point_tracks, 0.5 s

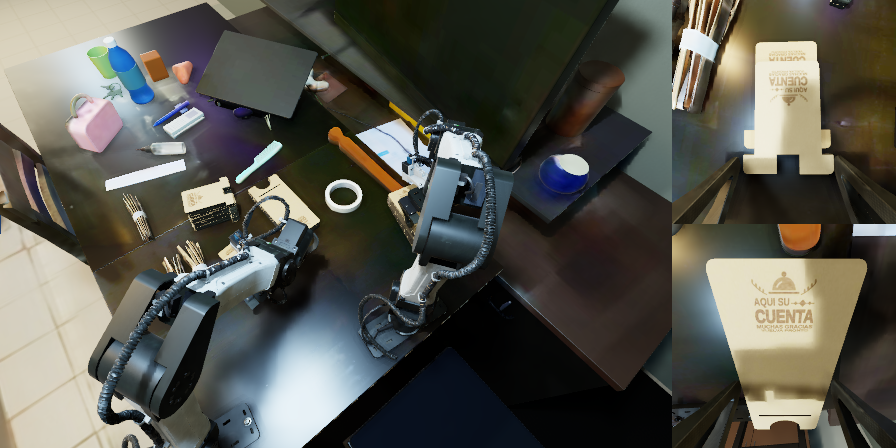R 216 -21 833, -1 53 85, 89 -38 24, 94. L -172 122 809, -38 18 91, 68 -61 40, 94. Camera 767, 1 -53 -85
0: (439.2, 184.1, 0.731)
1: (406.2, 224.4, 0.820)
2: (445.5, 206.6, 0.847)
10: (273.0, 274.0, 0.700)
11: (280.2, 260.4, 0.832)
12: (242.7, 293.5, 0.785)

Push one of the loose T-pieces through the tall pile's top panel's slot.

0: (439.2, 184.1, 0.731)
1: (408.9, 223.2, 0.821)
2: (443.0, 207.7, 0.845)
10: (273.0, 274.0, 0.700)
11: (276.4, 263.7, 0.827)
12: (246.8, 289.8, 0.790)
